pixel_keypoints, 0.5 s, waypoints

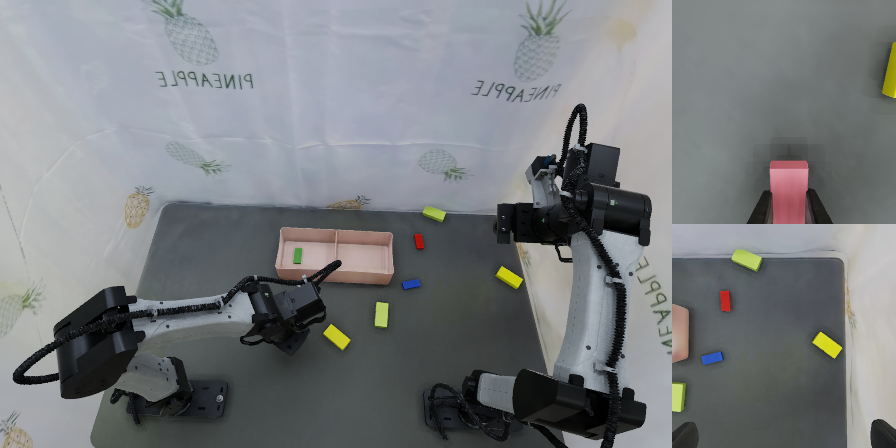R 346 8 736, 0 9 100, 100 4 0, 94. L -105 247 889, 8 41 91, 80 51 -30, 18. Camera 926, 2 -52 -85

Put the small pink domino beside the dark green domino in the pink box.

R721497500 L448547504459575509451571499
